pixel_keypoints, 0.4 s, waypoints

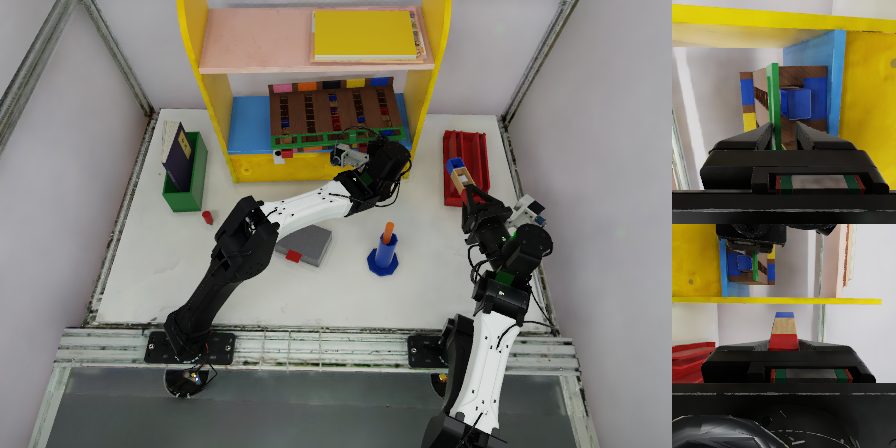R 273 -62 813, -25 -82 52, 0 -53 -85, 24. L 113 -201 978, 13 -70 70, -1 71 71, 21. Camera 969, 1 -49 -87

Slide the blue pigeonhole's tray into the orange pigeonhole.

R659529502631463497636447503 L540440461541406470543376456
